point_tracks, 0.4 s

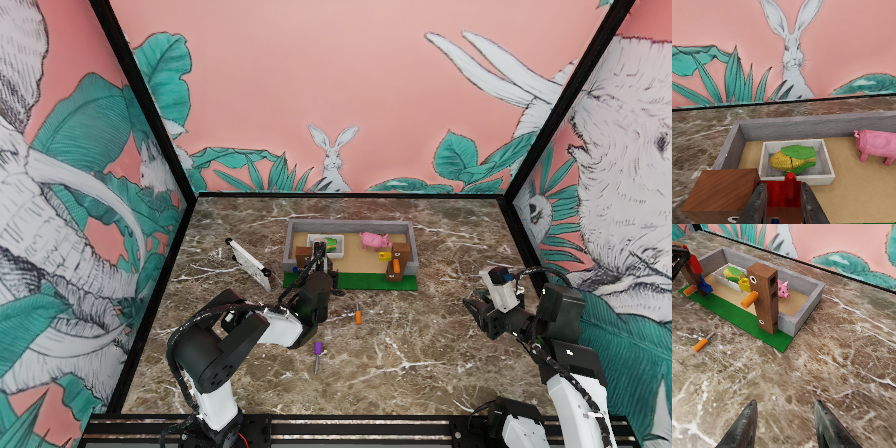R 316 171 757, -45 -25 86, 86 -39 33, 42. L -45 83 893, 1 -67 75, 100 6 3, 25. Camera 884, 1 -64 -77
0: (522.9, 325.1, 0.654)
1: (464.1, 305.0, 0.747)
2: (483.5, 292.2, 0.768)
10: (317.0, 291.0, 0.804)
11: (327.7, 255.2, 0.894)
12: (311.2, 254.3, 0.892)

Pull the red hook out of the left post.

0: (522.9, 325.1, 0.654)
1: (464.0, 305.0, 0.747)
2: (483.6, 292.2, 0.768)
10: (318.7, 288.4, 0.805)
11: (329.2, 252.5, 0.894)
12: (313.1, 251.7, 0.893)
